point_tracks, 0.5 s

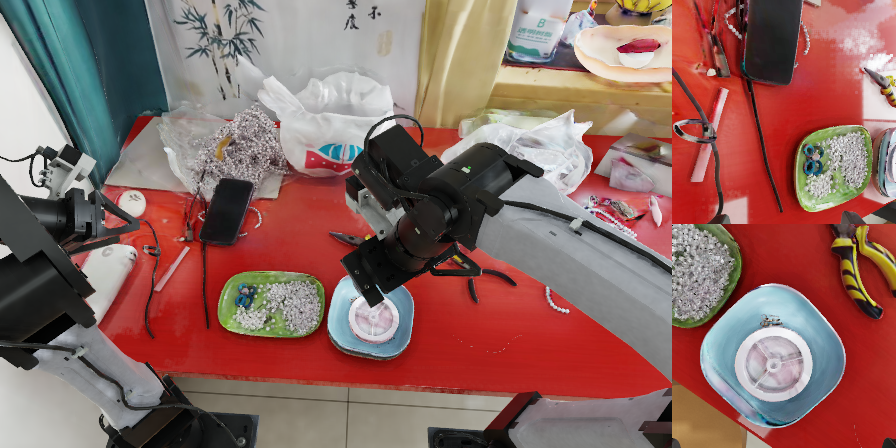R 70 61 604, -16 36 92, 84 -44 32, 91. L -322 9 665, 59 13 80, 79 -33 -52, 53. Camera 699, 0 -60 -80
0: (416.5, 239.8, 0.494)
1: (353.8, 288.9, 0.586)
2: (419.4, 249.8, 0.622)
10: (29.1, 218.8, 0.569)
11: (133.8, 222.0, 0.646)
12: (107.8, 237.6, 0.684)

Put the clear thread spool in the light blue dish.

0: (415.4, 236.2, 0.492)
1: (350.5, 285.1, 0.583)
2: (416.3, 245.9, 0.621)
10: (29.2, 218.7, 0.569)
11: (134.0, 222.0, 0.646)
12: (107.6, 237.7, 0.684)
